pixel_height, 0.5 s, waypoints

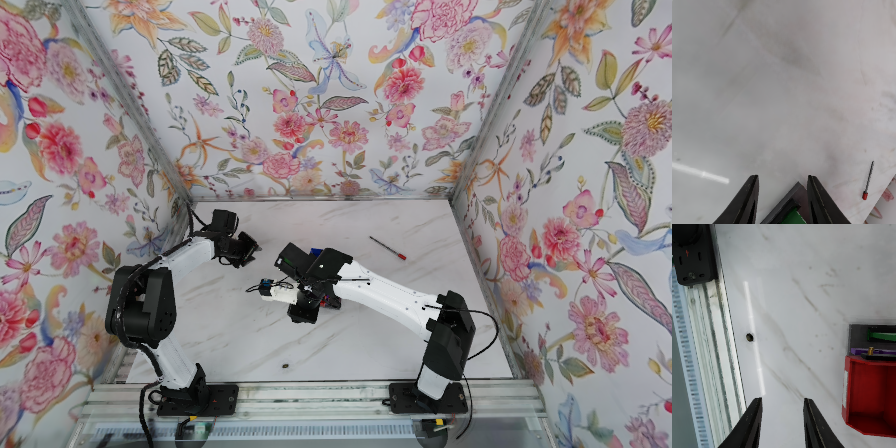R -99 708 286, -36 93 -4, 15 10 98, 31. L -276 809 538, 32 85 42, 57 -52 63, 37. Camera 901, 0 77 64, 100 0 0

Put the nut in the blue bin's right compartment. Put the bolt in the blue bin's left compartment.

R287337135507476492500 L247246075521507532501
